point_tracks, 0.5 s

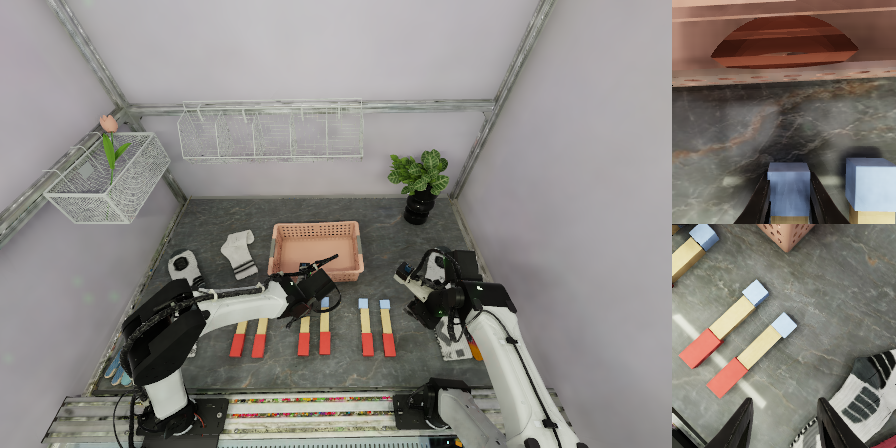R 200 210 677, -32 32 89, 70 -56 45, 48. L -92 245 804, -1 28 96, 100 1 0, 26. Camera 790, 0 -64 -77
0: (445.3, 302.9, 0.570)
1: (405.6, 314.3, 0.662)
2: (420.4, 296.1, 0.692)
10: (301.5, 303.9, 0.689)
11: (313.7, 303.4, 0.804)
12: (298.8, 303.3, 0.804)

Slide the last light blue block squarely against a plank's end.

0: (445.3, 302.9, 0.570)
1: (405.7, 314.3, 0.662)
2: (420.4, 296.2, 0.692)
10: (301.5, 303.8, 0.686)
11: (317.0, 302.9, 0.801)
12: (295.6, 303.1, 0.801)
